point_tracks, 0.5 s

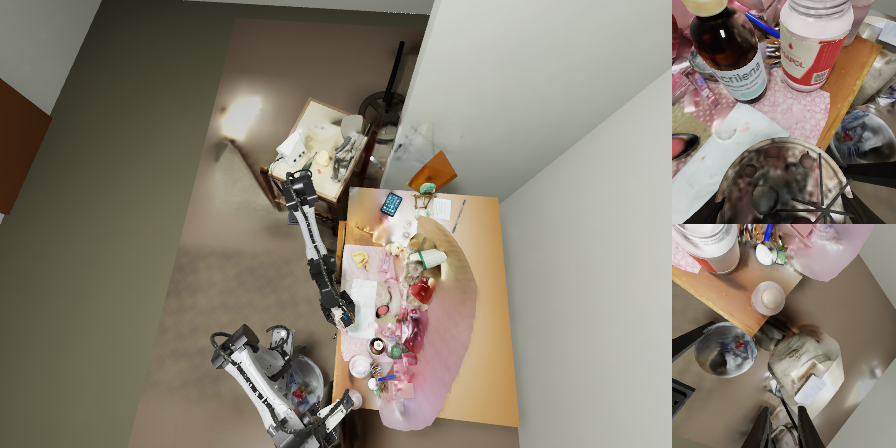R -20 559 888, 33 40 85, 58 63 -52, 21. L 30 335 1109, 38 83 40, -87 47 -16, 65. Camera 1236, 0 -33 -94
0: (311.8, 430.5, 0.785)
1: (324.8, 417.2, 0.898)
2: (333.0, 431.2, 0.877)
10: (331.5, 294.4, 1.060)
11: (334.1, 326.4, 1.102)
12: (355.1, 313.8, 1.116)

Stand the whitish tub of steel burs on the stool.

0: (311.7, 430.5, 0.785)
1: (324.9, 417.3, 0.898)
2: (333.0, 431.1, 0.877)
10: (330.3, 278.3, 1.079)
11: (337.0, 309.2, 1.122)
12: (354.6, 295.6, 1.137)
